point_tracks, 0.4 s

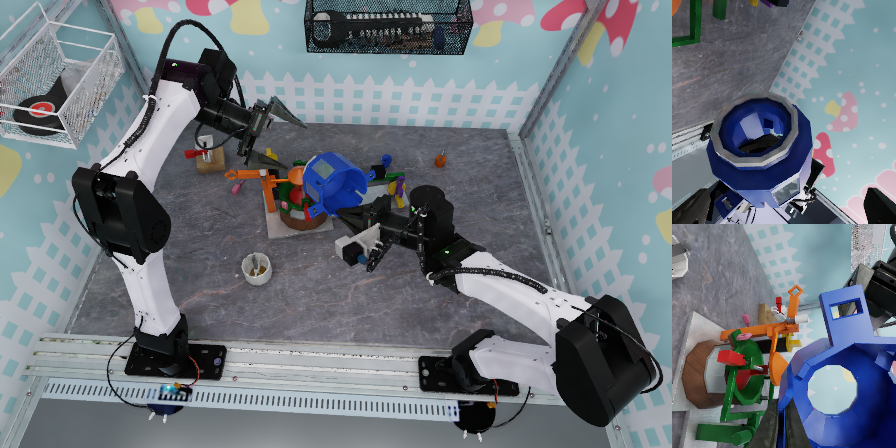R 15 -21 768, -86 -27 43, -6 -79 -61, 5. L -91 -154 756, 88 34 32, 45 -81 -38, 91. Camera 845, 1 -56 -83
0: (399.8, 230.2, 0.716)
1: (343.7, 218.6, 0.775)
2: (343.1, 208.4, 0.760)
10: (230.1, 119.1, 0.718)
11: (301.5, 119.6, 0.735)
12: (278.5, 169.7, 0.778)

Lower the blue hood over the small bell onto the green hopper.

0: (400.4, 222.3, 0.699)
1: (342.2, 206.0, 0.749)
2: (342.1, 198.0, 0.735)
10: (232.1, 119.2, 0.717)
11: (303.7, 119.2, 0.731)
12: (280.7, 170.4, 0.774)
